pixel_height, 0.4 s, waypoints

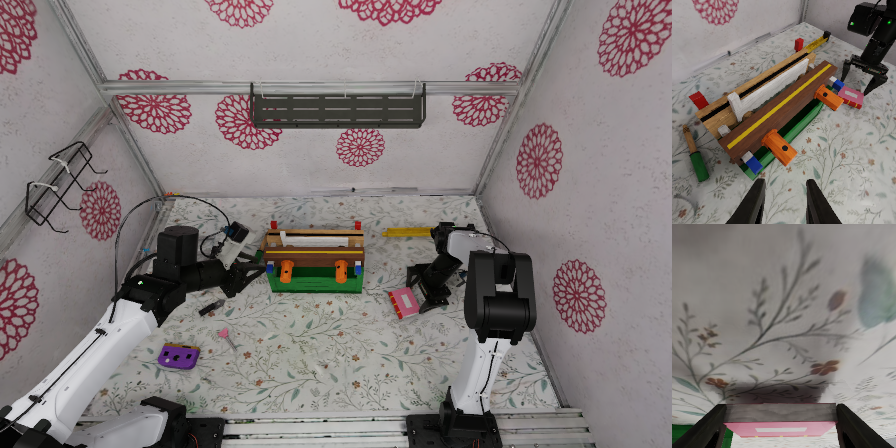R 219 854 442, -33 94 -11, 30 -1 -95, 79. L -184 639 412, 67 53 52, 65 -9 -75, 31. Camera 881, -1 77 64, 100 1 0

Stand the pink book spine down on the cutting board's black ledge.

R418297036501500500459 L257265242500500500501
